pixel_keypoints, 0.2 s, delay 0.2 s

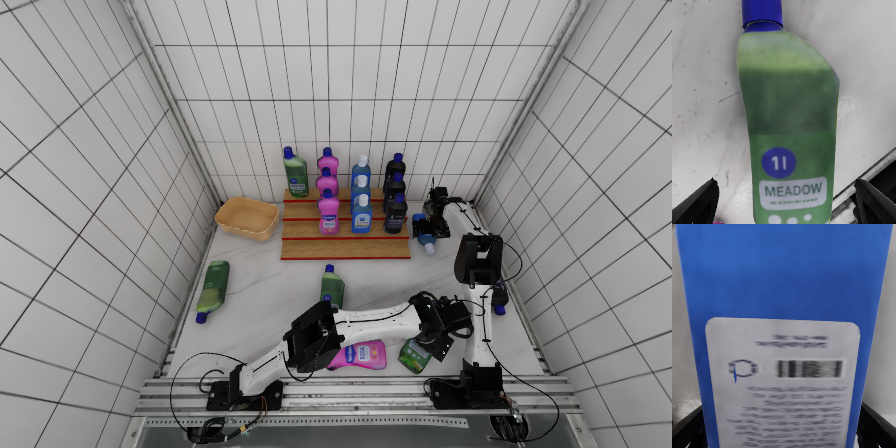R 365 47 1099, -3 45 89, 100 1 3, 92. L 253 328 783, 23 47 85, 75 47 -46, 90. Camera 889, -1 -64 -76

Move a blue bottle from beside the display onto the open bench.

R600497506579516506597516505 L589660500605690497569650502
